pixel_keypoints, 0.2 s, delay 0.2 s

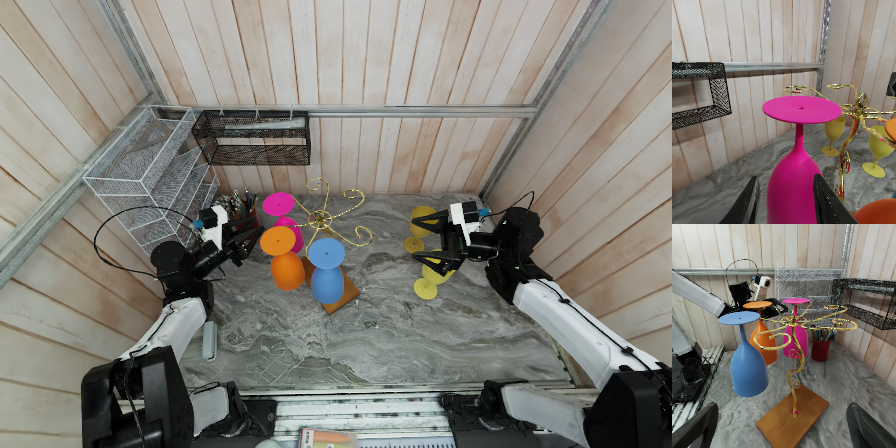R 180 31 588, -98 -13 11, 17 -75 64, 93. L -195 3 640, 73 -58 35, 68 56 -48, 38. Camera 801, 0 -63 -77

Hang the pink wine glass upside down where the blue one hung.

R638532499582554496581491503 L375550505426515502412493508
